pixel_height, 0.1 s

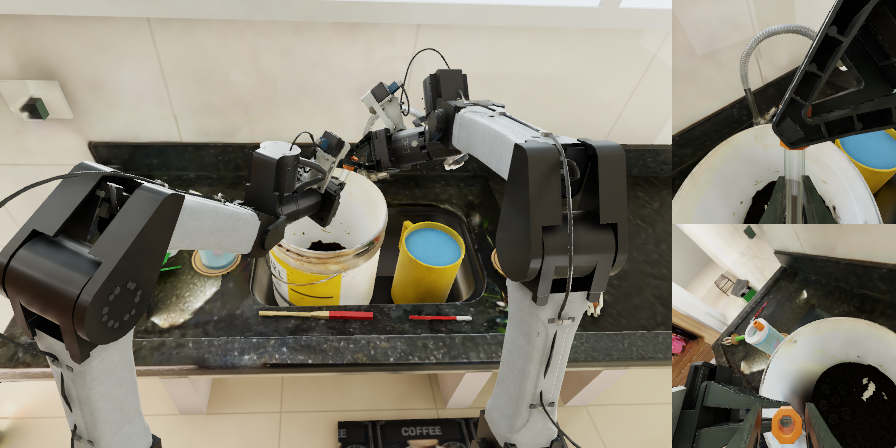R 45 442 597, -84 46 27, 51 53 68, 32. L 21 483 575, 58 31 75, 76 11 -64, 13. Camera 702, 3 71 70, 100 -4 0

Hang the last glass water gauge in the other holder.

R353160258499501500490 L338185219500500500494
